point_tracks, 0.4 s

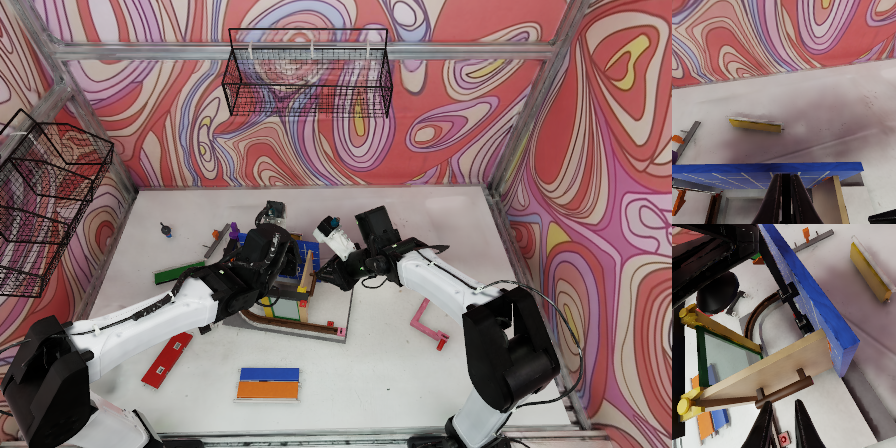R -29 110 845, -75 26 60, 49 -39 78, 14. L -114 38 824, 14 -35 93, 99 13 -10, 6. Camera 872, 0 -64 -77
0: (365.9, 262.4, 0.773)
1: (318.9, 277.0, 0.832)
2: (326.6, 269.5, 0.858)
10: (266.6, 266.1, 0.713)
11: (289.3, 242.2, 0.823)
12: (277.9, 240.6, 0.825)

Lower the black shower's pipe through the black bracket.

0: (365.8, 262.4, 0.773)
1: (318.8, 277.0, 0.832)
2: (326.6, 269.5, 0.858)
10: (268.4, 270.2, 0.722)
11: (289.0, 245.2, 0.832)
12: (280.2, 244.1, 0.834)
